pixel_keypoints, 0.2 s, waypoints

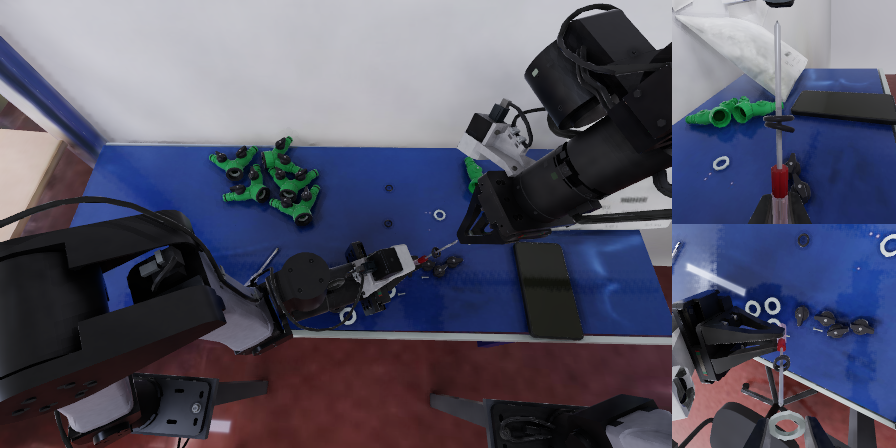R 170 10 393, -34 42 84, 91 -9 41, 22. L 116 62 488, 94 -25 22, 31 90 -29, 10. Camera 549, -4 -43 -90

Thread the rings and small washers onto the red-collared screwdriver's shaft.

R731435484626513490647509485 L502594500578569503572550497
